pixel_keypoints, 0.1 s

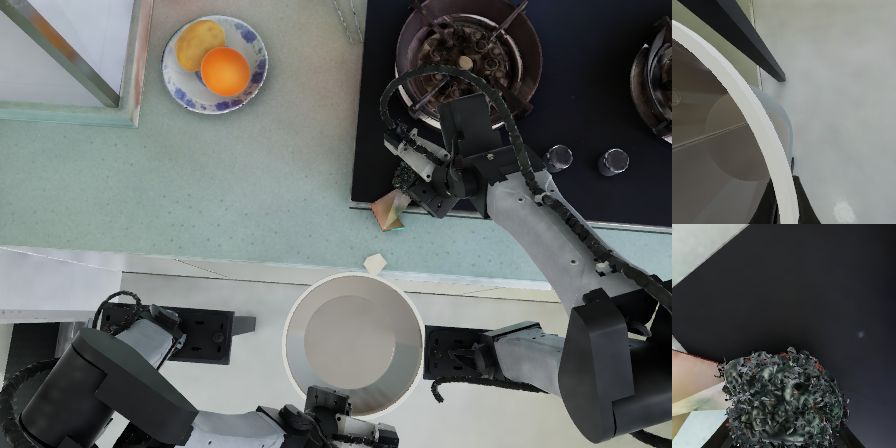R 143 -67 805, -22 -3 98, 65 -75 12, 54. L 14 303 813, 40 9 91, -17 99 -2, 12. Camera 816, 0 -18 -98

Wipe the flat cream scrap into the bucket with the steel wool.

R622438498575468498601422499 L476809500508787500510768500
